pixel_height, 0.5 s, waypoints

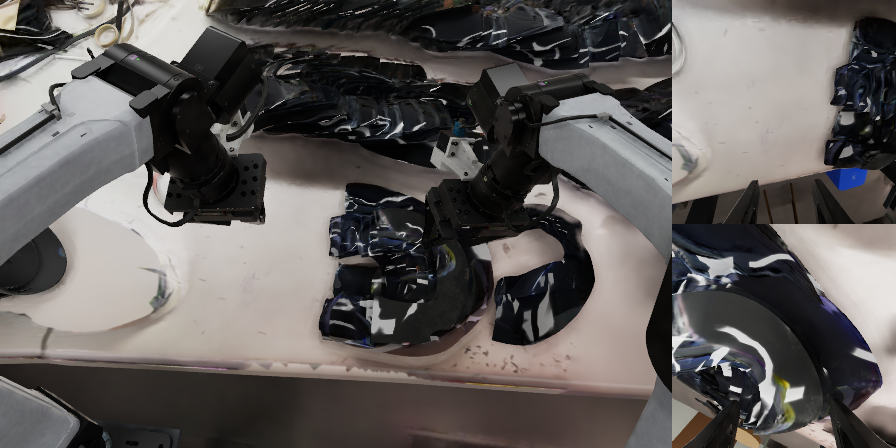R 160 656 275, -30 94 -18, 92 33 19, 67. L -102 590 275, 20 98 0, 98 -20 -8, 40. Camera 723, 1 91 41, 100 -2 0

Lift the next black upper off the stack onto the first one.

R451250052495500501500 L243216133500500500501
